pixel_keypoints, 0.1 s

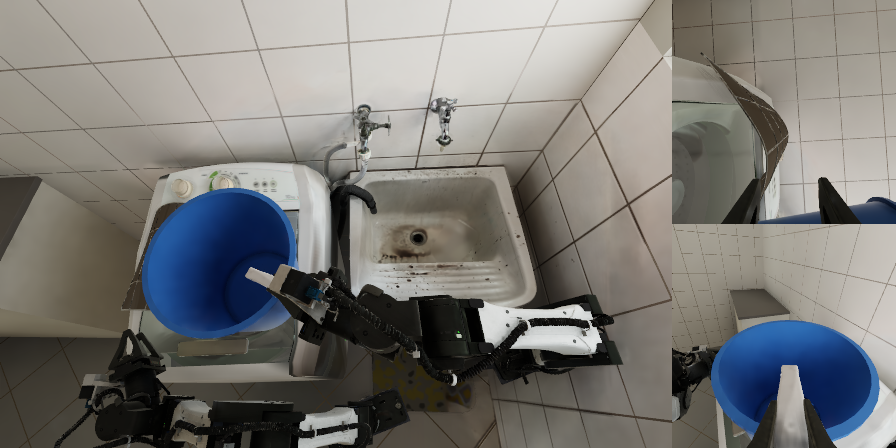R -86 92 472, -89 -29 36, 41 -86 31, 18. L -453 253 711, -43 -79 44, -4 -47 -88, 40. Camera 1217, -10 -45 -89

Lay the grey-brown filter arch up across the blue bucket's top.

R515640500440601506445582495 L312740527297657528311662519
